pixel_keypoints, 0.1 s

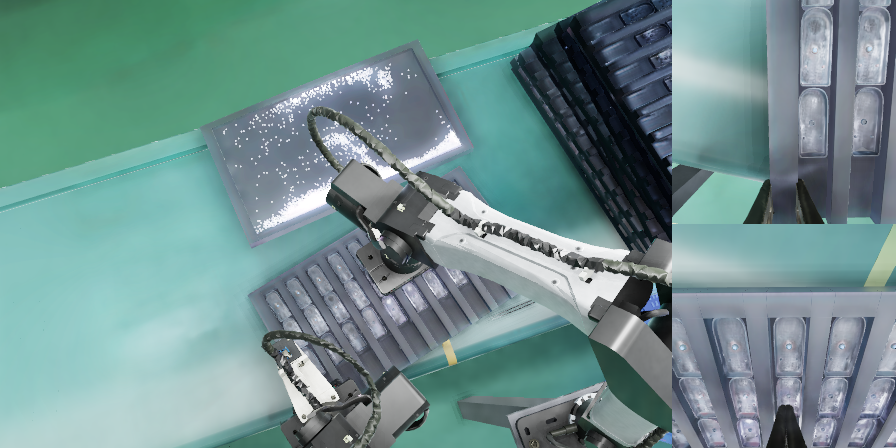R 83 58 835, 1 27 96, 84 -52 14, 1. L -23 232 800, -19 -2 98, 84 -52 15, 18. Camera 860, 0 -26 -96

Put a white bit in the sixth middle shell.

R568533510556568509566559508 L499813500493753500471774500
